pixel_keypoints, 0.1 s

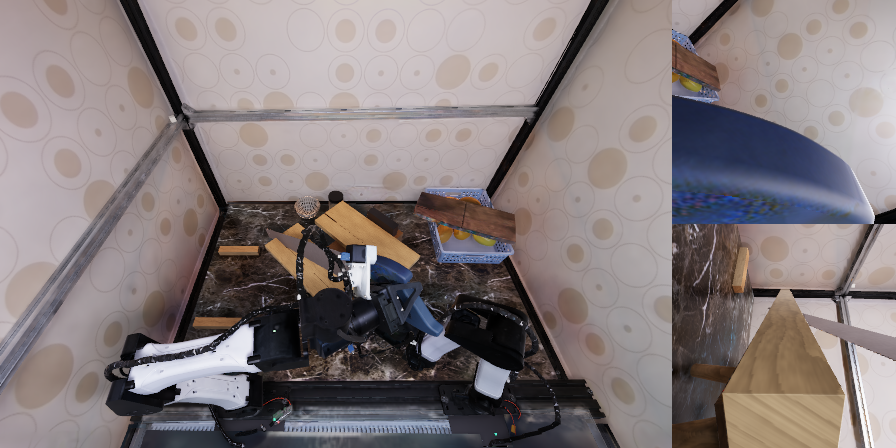R 27 214 804, -78 -47 41, -2 -64 -77, 19. L 133 117 505, 87 -34 36, 34 -12 -93, 28. Camera 891, -1 -65 -76

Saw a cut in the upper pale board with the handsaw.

R544648500509613491509608509 L493620583552581581547580527
